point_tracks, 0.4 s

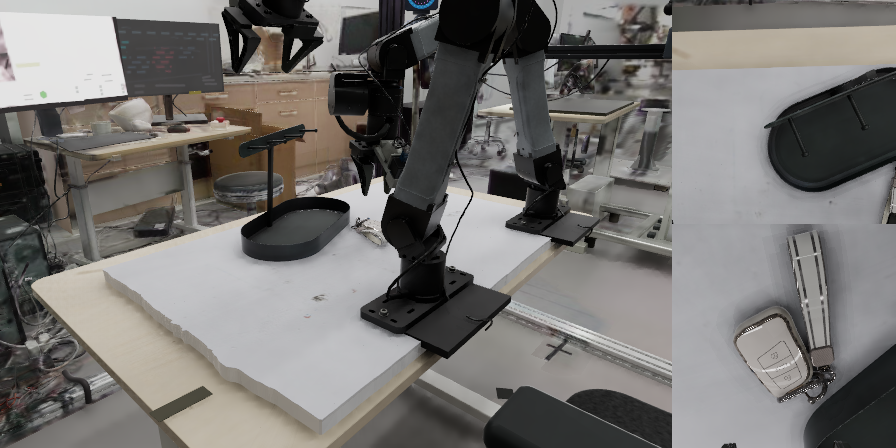R 77 -68 886, -6 90 42, -95 7 -30, 43. L -110 -242 699, -38 69 62, 69 -24 68, 92. Camera 327, 0 -94 -34
0: (382.3, 126.8, 0.835)
1: (390.7, 187.7, 0.896)
2: (360.4, 189.4, 0.877)
10: (288.6, -14.8, 0.625)
11: (291.7, 64.8, 0.738)
12: (232.7, 64.8, 0.661)

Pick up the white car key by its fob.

0: (374.8, 130.5, 0.824)
1: (382.6, 190.5, 0.890)
2: (353.9, 194.2, 0.865)
